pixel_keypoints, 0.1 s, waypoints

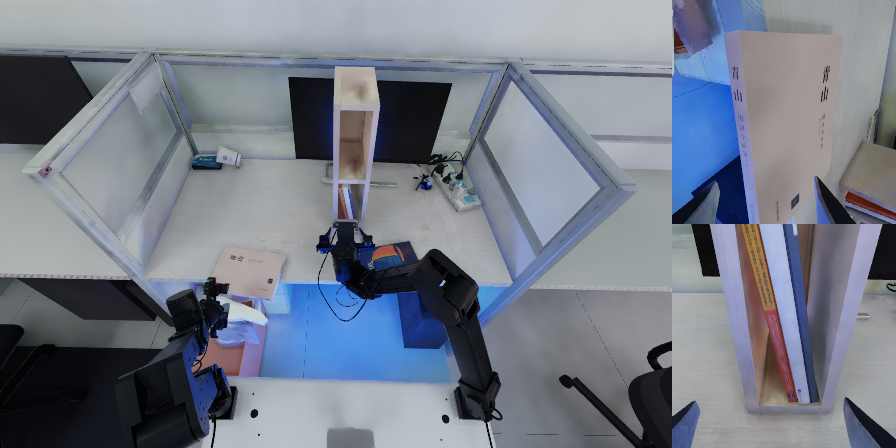R 29 21 935, 0 -65 76, 100 0 0, 87. L -319 208 865, 8 -21 97, 8 -97 -22, 61. Camera 863, 2 -64 -77

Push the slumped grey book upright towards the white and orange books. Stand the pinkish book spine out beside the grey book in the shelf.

R510541526491501524527501523 L378633531397582526397624527
